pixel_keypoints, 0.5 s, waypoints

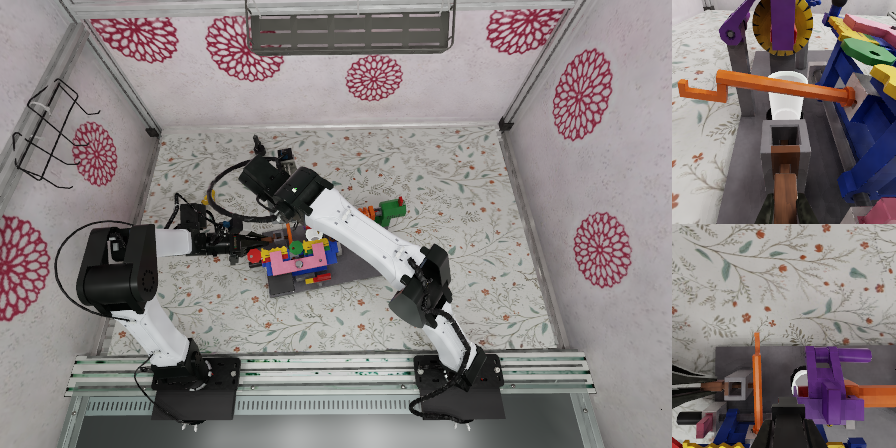R -92 -44 790, -8 -6 100, 98 -18 6, 14. L -191 45 919, 95 -4 31, 18 88 -43, 11. Camera 905, -2 -44 -90

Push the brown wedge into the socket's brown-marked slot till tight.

R457471500456472501464470499 L378530502426530503425520498
